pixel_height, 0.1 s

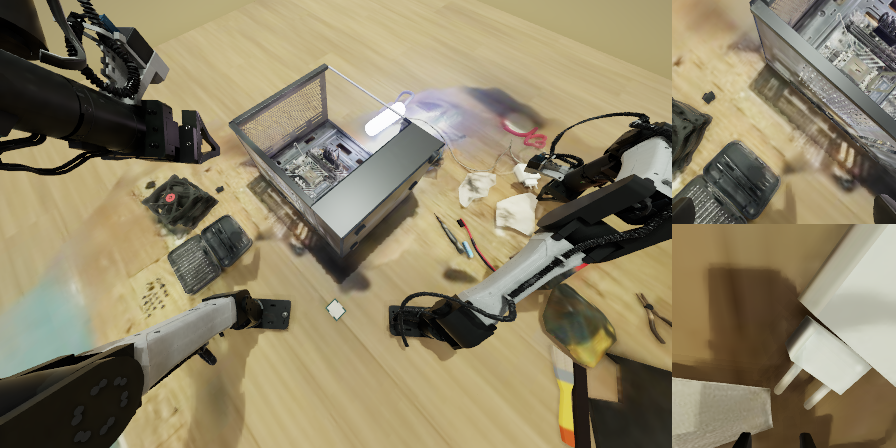R 648 534 292, 14 99 10, 77 -17 62, 26. L -254 245 227, 4 88 47, 100 -1 -7, 94. Camera 561, -2 94 35, 100 2 0

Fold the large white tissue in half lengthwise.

R540196014502499499500
